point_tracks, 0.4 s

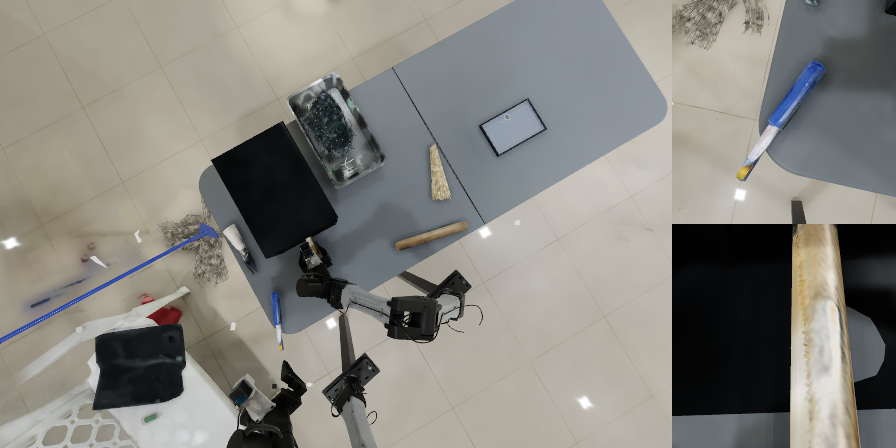R -98 93 938, -39 -68 62, 89 -46 6, 60. L -159 382 620, -33 -30 89, 74 -67 5, 95. Camera 960, 1 -5 -100
0: (321.0, 274.9, 0.864)
1: (300.1, 253.9, 0.936)
2: (319.3, 244.0, 0.941)
10: (277.3, 429.6, 0.513)
11: (288.9, 363.1, 0.622)
12: (253.8, 395.5, 0.617)

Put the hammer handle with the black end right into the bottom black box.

0: (326.3, 283.2, 0.886)
1: (303.2, 258.2, 0.927)
2: (322.6, 248.7, 0.932)
10: (277.4, 429.7, 0.512)
11: (288.9, 363.1, 0.622)
12: (253.8, 395.5, 0.617)
